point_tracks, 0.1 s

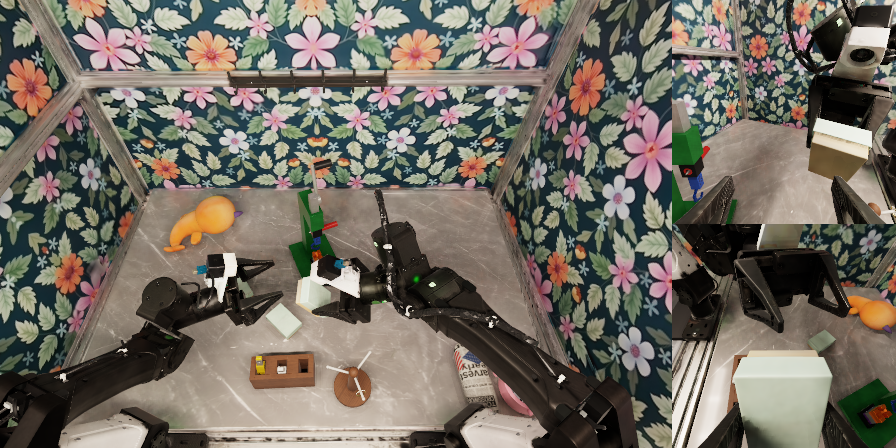R -29 136 698, -88 23 42, 5 -83 56, 52. L -121 106 711, 94 -33 12, 33 72 -61, 70. Camera 885, -1 -64 -77
0: (380.0, 286.7, 0.648)
1: (318.7, 315.5, 0.678)
2: (321.6, 279.3, 0.718)
10: (210.3, 302.2, 0.697)
11: (277.5, 299.8, 0.684)
12: (266.9, 261.4, 0.739)

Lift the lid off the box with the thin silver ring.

0: (385.8, 282.5, 0.624)
1: (315.4, 308.0, 0.625)
2: (316.4, 270.2, 0.663)
10: (213.7, 294.1, 0.666)
11: (277.7, 313.1, 0.627)
12: (280.5, 264.8, 0.675)
